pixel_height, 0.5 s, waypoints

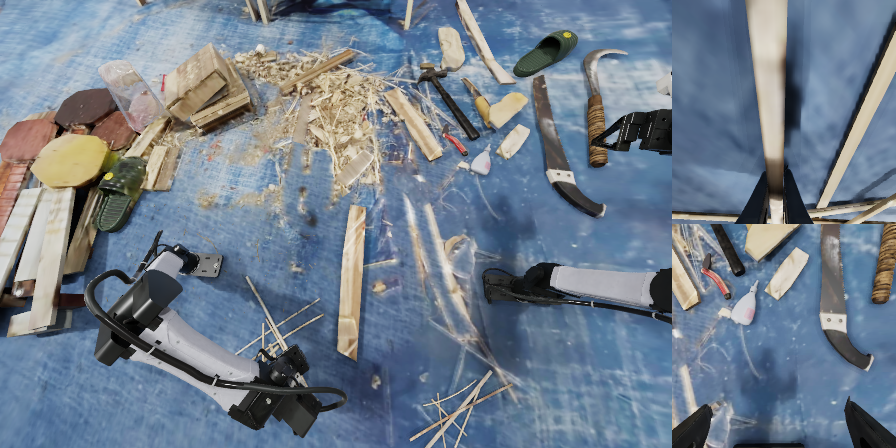R 564 420 310, 3 89 45, 99 2 -11, 92. L -147 707 -140, -2 100 1, -82 -1 -57, 9. Camera 722, -4 94 33, 100 4 0

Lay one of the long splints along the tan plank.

R624143303 L294367065496500494491
